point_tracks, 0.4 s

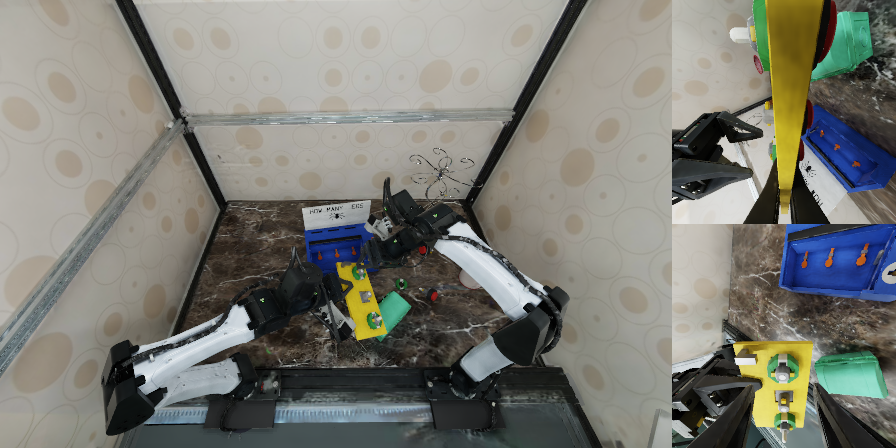R 88 111 711, -57 52 63, 78 13 61, 59. L 31 166 699, 73 -4 68, -56 53 64, 8. Camera 883, -1 -65 -76
0: (400.8, 244.0, 0.636)
1: (357.7, 264.5, 0.687)
2: (378.5, 265.4, 0.736)
10: (311.9, 297.0, 0.618)
11: (344.8, 288.5, 0.708)
12: (350.9, 284.5, 0.691)

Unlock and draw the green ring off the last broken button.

0: (396.5, 247.7, 0.642)
1: (354.3, 268.3, 0.693)
2: (375.4, 268.6, 0.742)
10: (311.9, 296.9, 0.618)
11: (345.6, 287.9, 0.706)
12: (350.0, 285.1, 0.693)
